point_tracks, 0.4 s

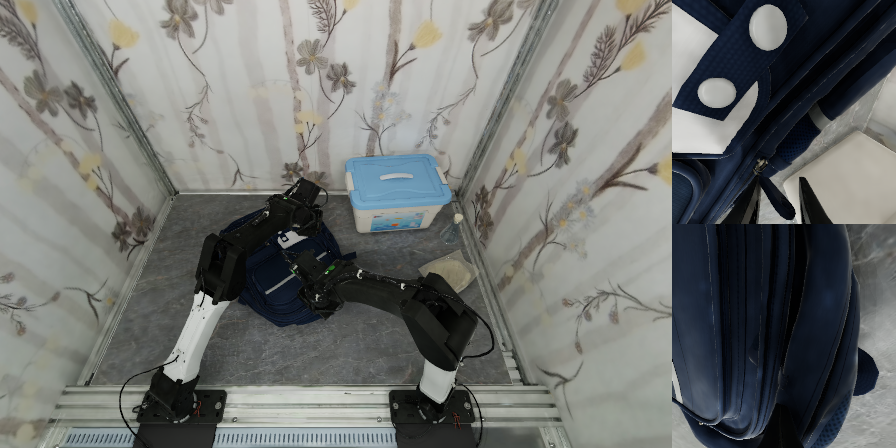R -64 226 866, -25 45 86, 73 67 -13, 0. L -61 5 1050, 30 21 93, 10 -98 19, 29. Camera 880, 1 -63 -77
0: (322.7, 293.3, 0.763)
1: (311.0, 301.5, 0.868)
2: (316.1, 306.5, 0.865)
10: (304.2, 217.6, 0.939)
11: (318.9, 218.5, 1.055)
12: (317.3, 232.6, 1.046)

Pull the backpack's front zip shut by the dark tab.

0: (324.3, 296.2, 0.764)
1: (313.9, 305.8, 0.867)
2: (319.1, 310.7, 0.864)
10: (303.5, 218.9, 0.935)
11: (318.4, 220.8, 1.052)
12: (317.0, 235.0, 1.040)
